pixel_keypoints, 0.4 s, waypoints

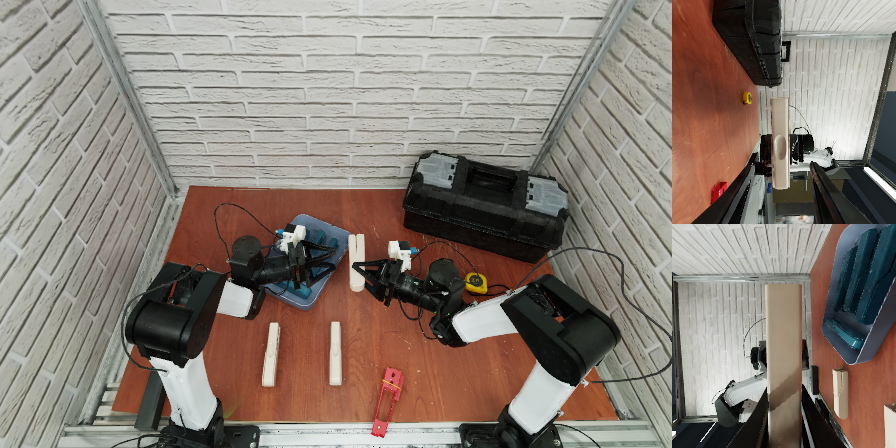R 50 103 817, -92 -31 26, -1 65 76, 25. L -15 80 831, 98 -16 14, 1 -64 -77, 56. Camera 877, 1 -64 -77

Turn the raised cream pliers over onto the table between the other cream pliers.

R574597498523565508522572486 L459562514510531515510563519
